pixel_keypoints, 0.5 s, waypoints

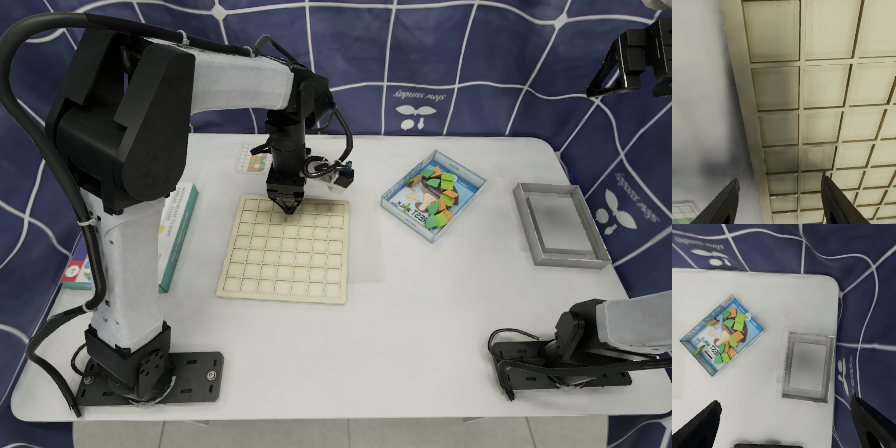R 385 -178 453, -7 11 99, 100 -4 7, 92. L -87 -52 678, -5 60 80, -8 80 -60, 56. Camera 571, 3 -56 -83

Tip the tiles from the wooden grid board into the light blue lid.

R883206500751299500831298500 L415343350422454372431402382
